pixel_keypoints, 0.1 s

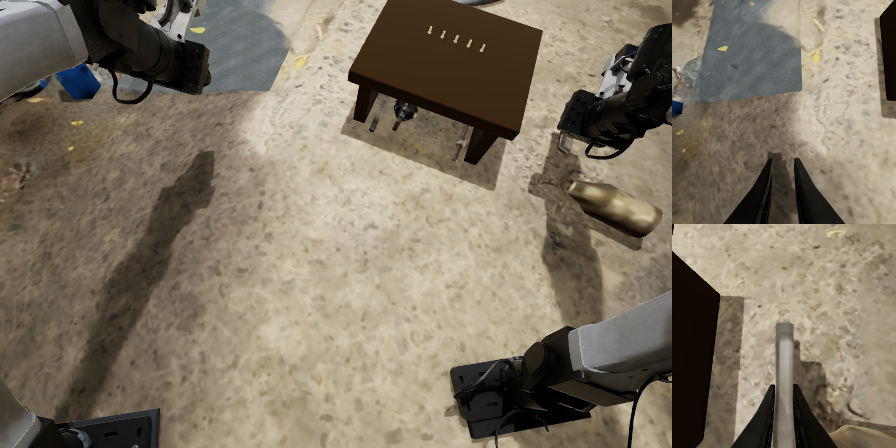R 431 -177 623, 16 -14 98, 92 39 -9, 20. L -222 -237 551, 10 -17 98, 96 28 -4, 23. Camera 745, 7 -40 -92

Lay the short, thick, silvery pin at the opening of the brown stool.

R771347403727361419740369420 L317245499377287499349274500
